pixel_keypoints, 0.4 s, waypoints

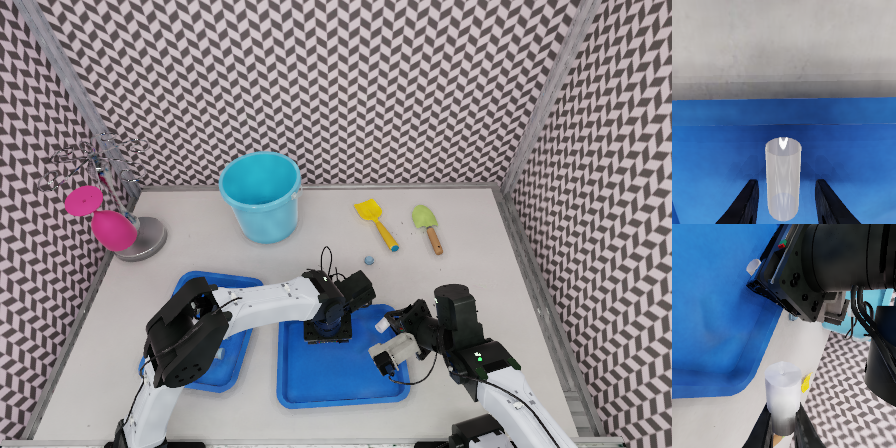R 115 197 807, -57 -5 82, -42 -84 -34, 15. L -18 257 904, 0 50 86, 100 -4 3, 41. Camera 881, -1 -64 -77

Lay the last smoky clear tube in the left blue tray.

R600666500557649499553634501 L490645505506666504477667504
